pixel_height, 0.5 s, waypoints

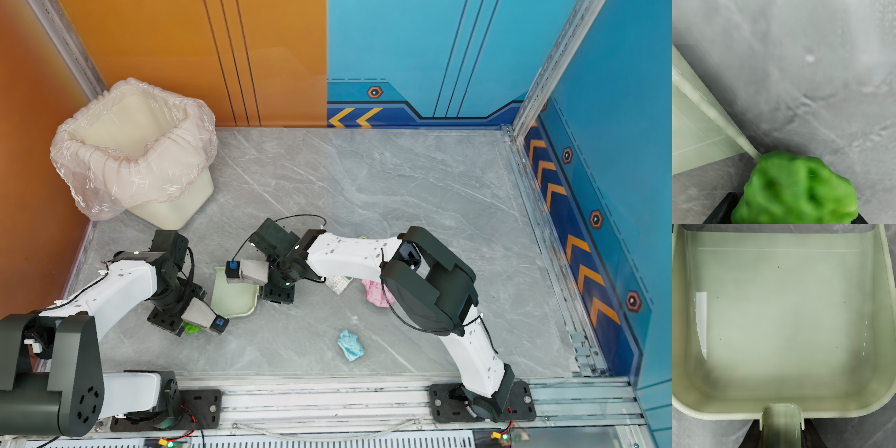R -143 837 345, -48 87 -1, -1 1 100, 19. L -304 838 285, -1 100 0, -37 0 -93, 54. Camera 851, 2 85 53, 100 -2 0

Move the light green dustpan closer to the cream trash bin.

R264285052500503498493 L181308065502496498493
